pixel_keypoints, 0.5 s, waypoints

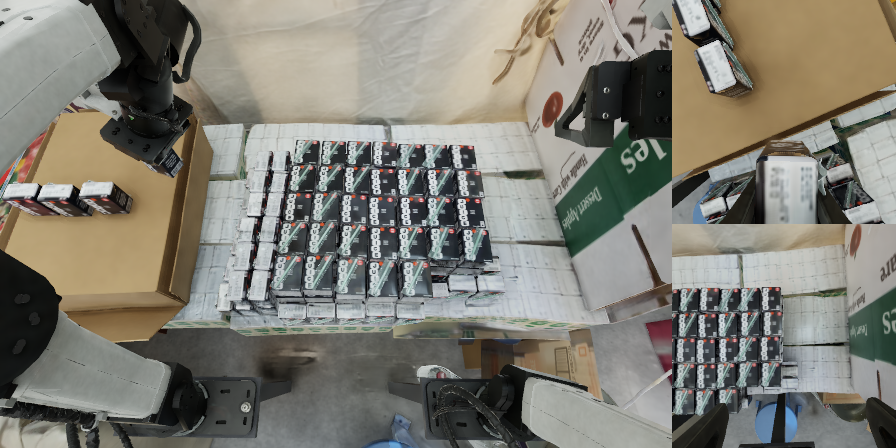R 285 -99 323, 2 -3 100, 100 2 -2, 94. L -279 -114 484, -42 26 87, 35 -84 42, 33. Camera 642, -1 -43 -90

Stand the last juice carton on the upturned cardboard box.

R896280499719355499831357500 L280351515292404494280442495
